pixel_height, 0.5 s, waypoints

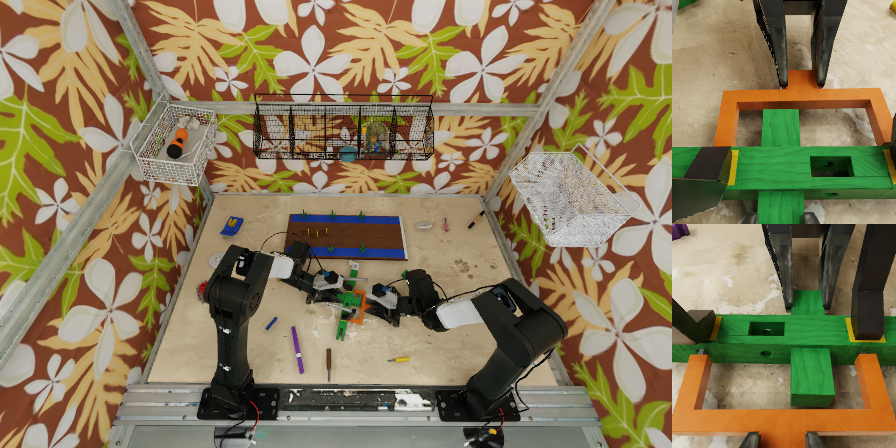R 110 850 361, -85 50 18, 20 0 98, 21. L 14 854 398, 86 47 -20, -23 1 -97, 22. Camera 874, 1 78 63, 100 -1 0

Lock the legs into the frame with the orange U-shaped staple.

R363302043507497506479 L340297027499503497478
